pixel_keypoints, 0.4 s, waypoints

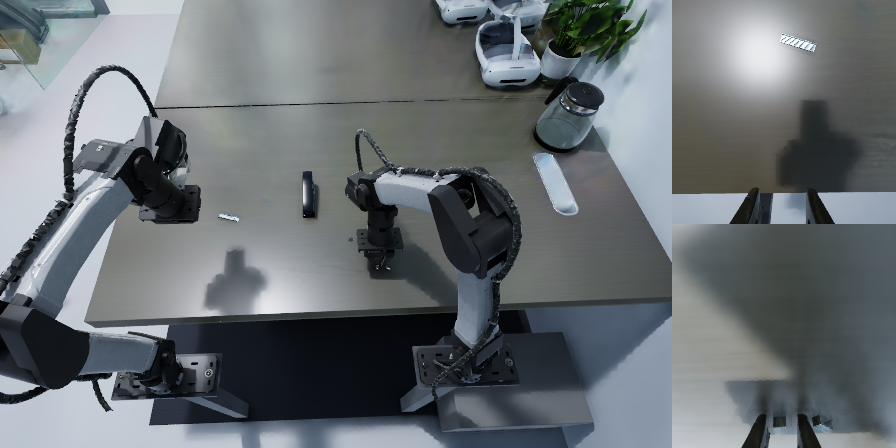R 101 95 903, 3 73 68, 100 -5 0, 19. L -298 -14 750, -1 28 96, 100 -2 2, 28. Camera 833, 1 -52 -85

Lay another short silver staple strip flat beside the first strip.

R547493458531545469550544473 L326458500362489500341490500
